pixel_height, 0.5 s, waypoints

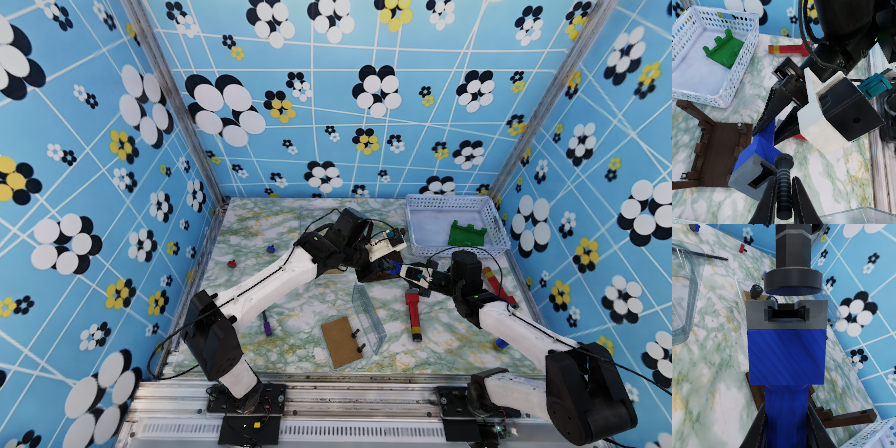R 190 729 426, -77 35 53, 29 -54 79, 26. L 129 643 390, 76 64 15, 19 0 -98, 9. Camera 896, 0 77 64, 100 0 0

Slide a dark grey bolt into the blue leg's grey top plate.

R402270167500500500474 L385267243500499501491
